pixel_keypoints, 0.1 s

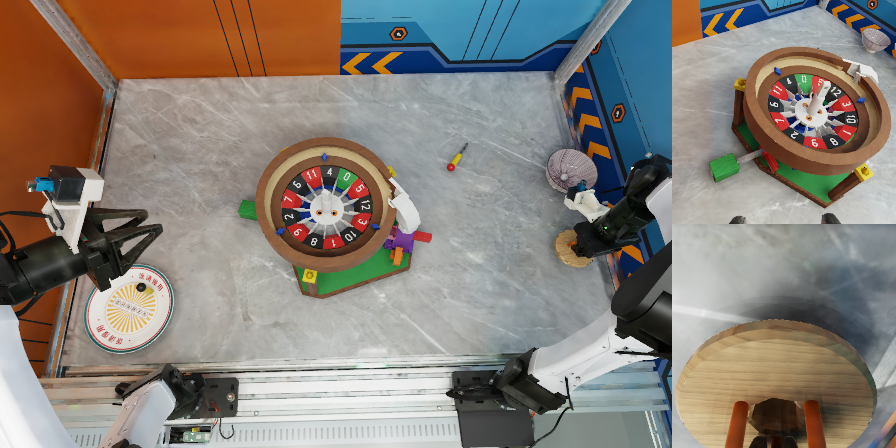R 514 57 823, 2 47 88, 97 -22 9, 6. L -256 -1 534, 67 -40 62, 72 53 -44, 33. Camera 837, 0 -36 -93

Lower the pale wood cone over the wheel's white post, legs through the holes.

R783497487744540490752537489 L217542509327500495308472508
